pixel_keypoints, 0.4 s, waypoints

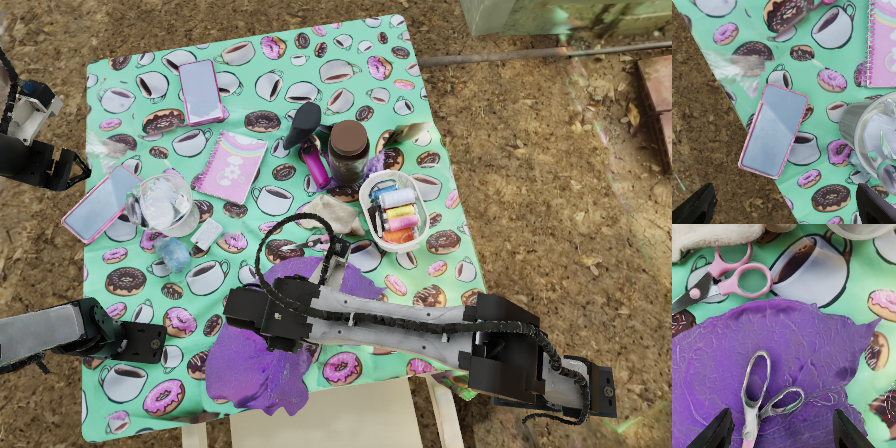R -15 129 755, 19 -1 98, 92 36 -17, 67. L -455 -96 706, 12 1 99, 95 27 -12, 93. Camera 810, -1 -33 -94

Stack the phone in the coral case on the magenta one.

R502625438486589448537621451 L175424595261461575214417582
